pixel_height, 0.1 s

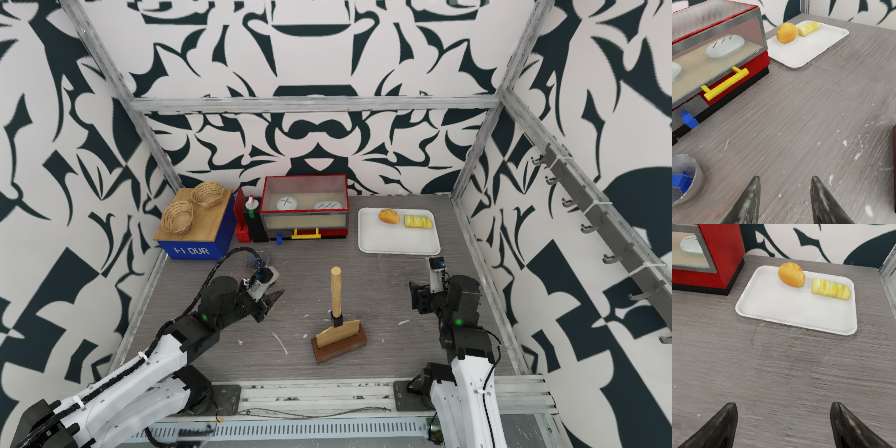R 244 718 371, -14 54 83, 98 -2 18, 69. L -165 726 360, 60 46 65, 69 11 -71, 36. Camera 884, 0 78 63, 100 0 0

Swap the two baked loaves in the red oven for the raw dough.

R424282169501500500501 L270281138498488514499
